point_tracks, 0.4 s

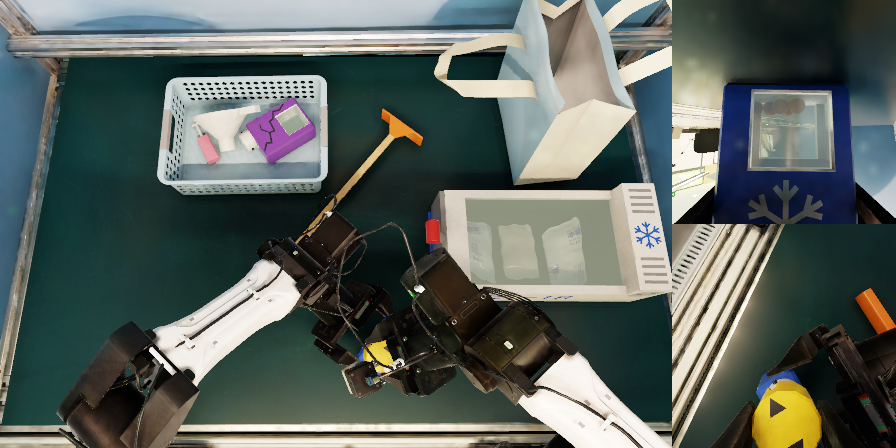R 64 183 668, -54 35 76, -38 -91 15, 43. L 64 185 755, 66 64 40, 60 -76 25, 80. Camera 853, -1 -29 -96
0: (443.5, 341.5, 0.577)
1: (391.1, 377.7, 0.664)
2: (373.3, 334.3, 0.673)
10: (325.9, 297.4, 0.707)
11: (394.9, 316.0, 0.767)
12: (357.9, 368.7, 0.742)

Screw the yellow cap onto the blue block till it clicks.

0: (438.6, 338.0, 0.581)
1: (384.0, 361.7, 0.672)
2: (378.2, 348.1, 0.676)
10: (325.9, 297.4, 0.707)
11: (387.5, 326.5, 0.762)
12: (365.6, 357.7, 0.747)
